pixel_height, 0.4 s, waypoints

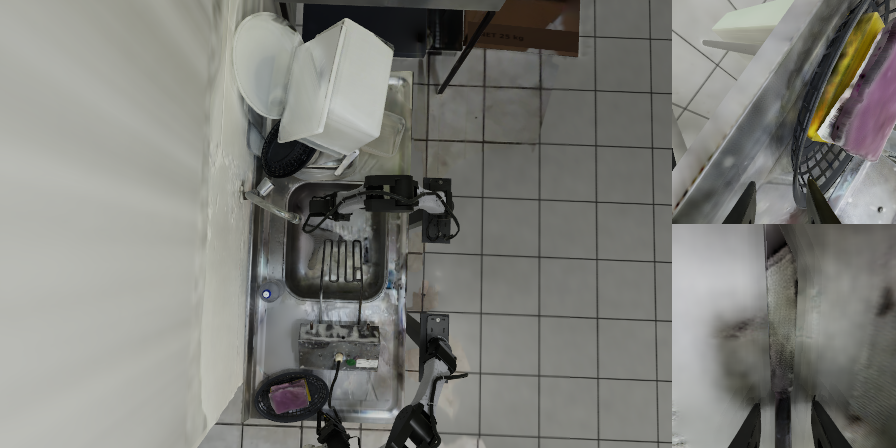R 27 1461 178, 7 98 17, 6 -17 98, 31. L -40 1311 -512, -43 75 50, -53 -66 54, 32. Camera 1480, 0 100 8, 100 0 0

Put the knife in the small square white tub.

R346206014499500498499 L323422193495500504501
